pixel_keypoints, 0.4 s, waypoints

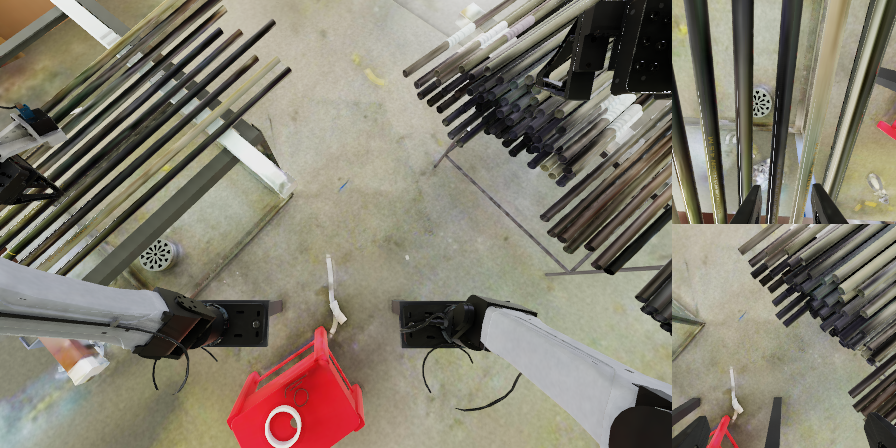R 264 -151 277, 0 -25 97, 100 0 0, 95. L -515 -65 485, 4 19 98, 81 57 -14, 33. Camera 539, -1 -23 -97

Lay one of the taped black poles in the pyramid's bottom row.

L159428638241476604227454604
